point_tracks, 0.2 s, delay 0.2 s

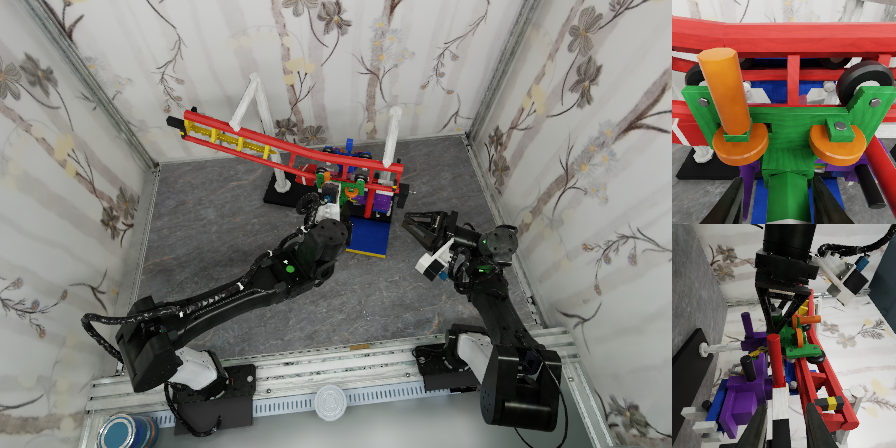R 162 -6 772, -93 -33 12, 8 -53 -84, 25. L -2 -43 800, 21 -69 70, 98 19 -10, 46. Camera 961, -2 -51 -86
0: (462.8, 239.9, 0.757)
1: (407.0, 226.8, 0.791)
2: (412.2, 215.7, 0.753)
10: (322.8, 243.1, 0.716)
11: (349.2, 207.7, 0.797)
12: (321.0, 202.5, 0.804)

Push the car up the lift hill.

0: (462.8, 239.9, 0.757)
1: (407.0, 226.7, 0.791)
2: (412.2, 215.8, 0.753)
10: (314.3, 243.4, 0.716)
11: (341.4, 208.6, 0.798)
12: (313.4, 202.8, 0.804)
